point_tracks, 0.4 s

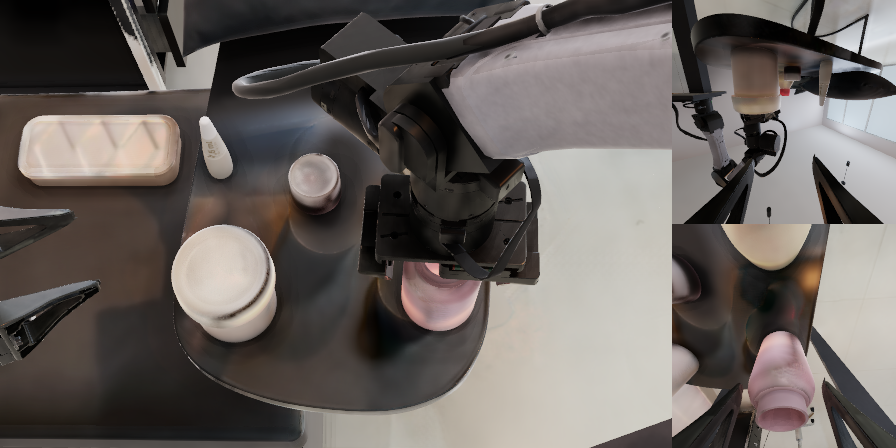R 84 35 689, 7 43 90, 99 5 -10, 79. L -196 23 656, 89 -34 30, -44 -80 40, 58. Camera 1328, -5 -41 -91
0: (452.2, 197.9, 0.581)
1: (380.5, 265.4, 0.694)
2: (509.8, 272.5, 0.684)
10: (-101.2, 316.4, 0.620)
11: (51.8, 212.9, 0.672)
12: (86.3, 299.4, 0.641)

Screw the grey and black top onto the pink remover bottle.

0: (450.8, 196.8, 0.586)
1: (377.5, 262.3, 0.699)
2: (507.5, 268.9, 0.690)
10: (-101.1, 316.4, 0.620)
11: (51.4, 212.1, 0.672)
12: (86.6, 300.1, 0.640)
